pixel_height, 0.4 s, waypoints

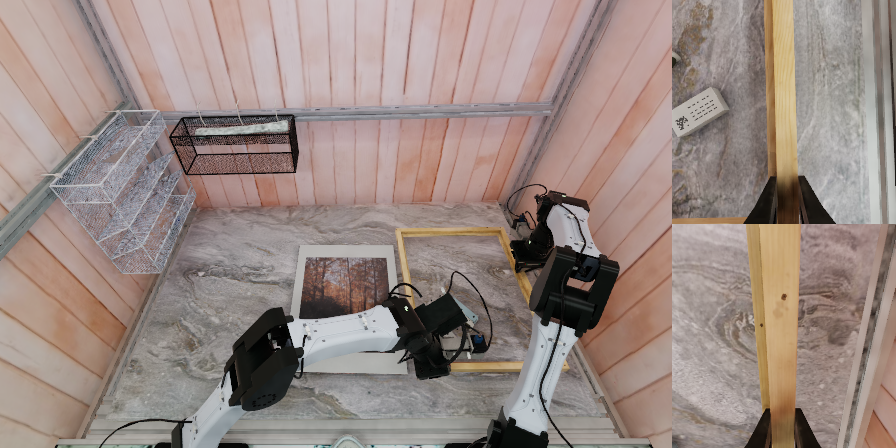R 487 765 553, -1 100 6, 100 1 0, 14. L 207 760 292, 46 89 0, -1 0 -100, 13. Camera 828, -2 72 70, 100 3 0

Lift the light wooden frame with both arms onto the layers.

R463265094503503500486 L364362093500502499487
